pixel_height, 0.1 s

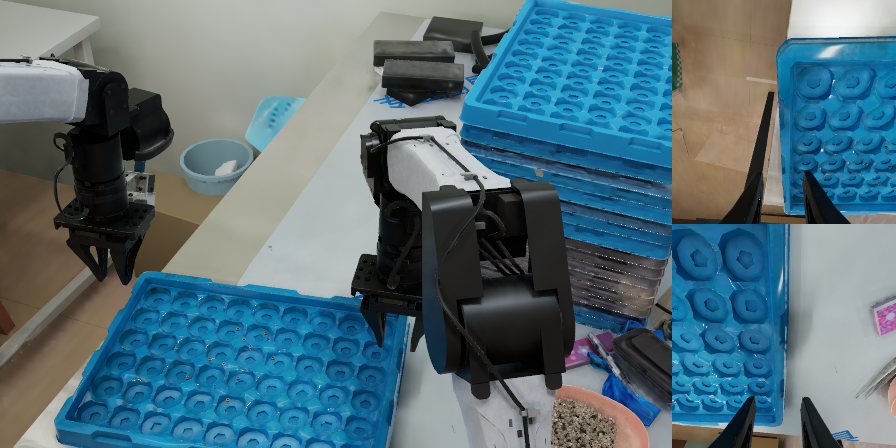R 70 639 613, -2 100 -9, 98 0 -21, 35. L -278 639 725, -4 99 -10, 98 1 -22, 30. Camera 727, 0 61 79, 100 0 0

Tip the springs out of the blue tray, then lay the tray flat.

R392346082493500501499 L116277084495499501499
